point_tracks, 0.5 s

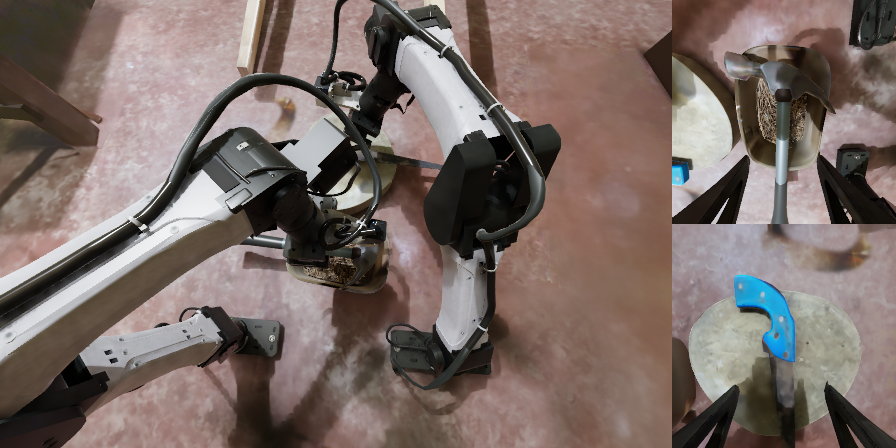R 35 -208 562, -38 21 90, 24 -92 32, 84. L -22 32 448, 24 35 91, -12 94 -33, 67. Camera 599, -3 -32 -95
0: (379.5, 97.3, 0.453)
1: (346.1, 151.8, 0.545)
2: (356.2, 115.2, 0.578)
10: (299.7, 216.8, 0.339)
11: (320.7, 265.1, 0.434)
12: (327.1, 219.4, 0.462)

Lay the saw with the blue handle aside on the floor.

0: (376.4, 96.3, 0.453)
1: (343.1, 151.1, 0.543)
2: (352.2, 114.7, 0.577)
10: (302.6, 216.3, 0.339)
11: (323.3, 265.3, 0.433)
12: (330.8, 220.2, 0.461)
